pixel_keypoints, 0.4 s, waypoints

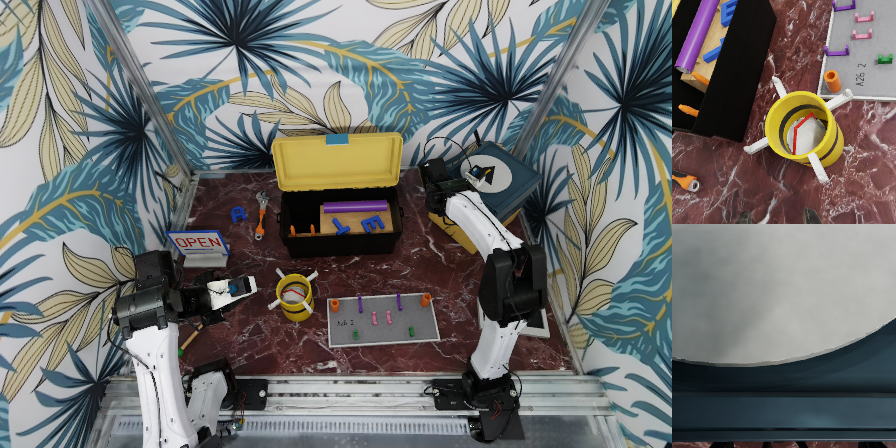R 346 -45 986, 59 4 81, 63 61 -48, 60. L -199 144 766, 62 -2 78, 27 94 -19, 24. Camera 974, -2 -56 -83

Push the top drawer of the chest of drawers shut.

R611463494614453495639482492 L355617500410617499406584501
